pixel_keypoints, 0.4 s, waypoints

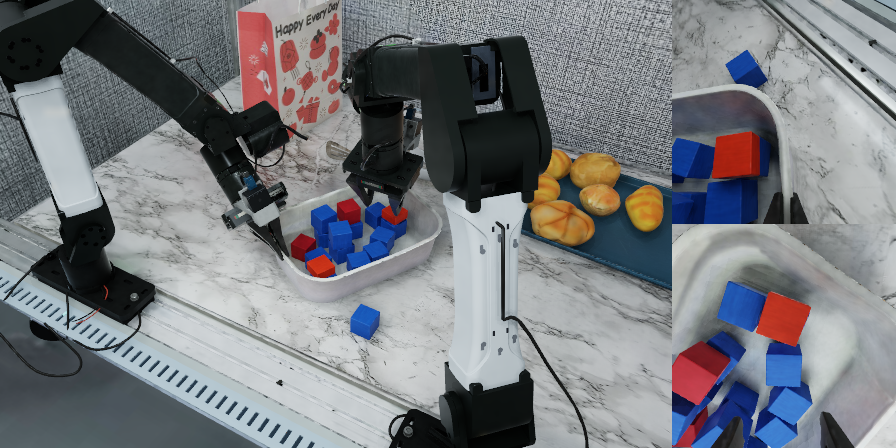R 74 -34 908, 7 64 77, 88 33 -35, 44. L -81 42 878, 52 85 -4, -84 50 -20, 6. Camera 658, 0 -77 -64

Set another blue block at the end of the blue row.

R544437555531503549564521551 L405440500441547500452536499
